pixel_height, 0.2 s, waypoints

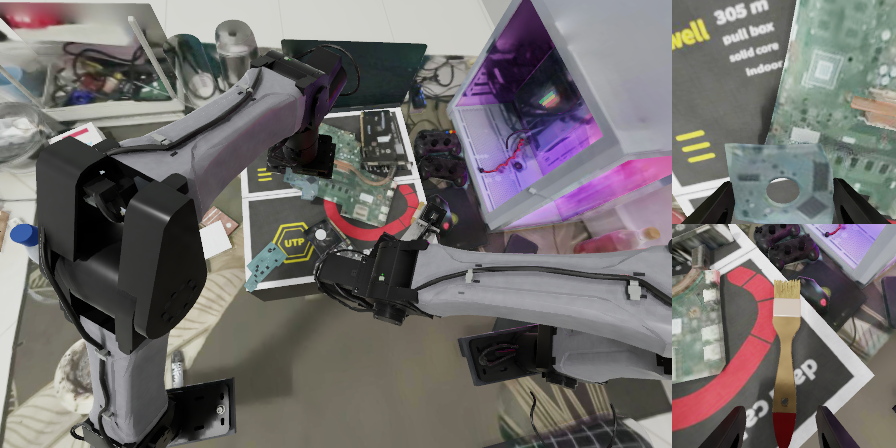R 165 526 144, 34 75 56, 86 -2 -50, 51. L -28 514 299, 0 99 14, 100 1 -9, 69. Camera 565, 7 94 34, 100 -7 0

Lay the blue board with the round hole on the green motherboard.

R403250039500500500499 L309163051502501499493
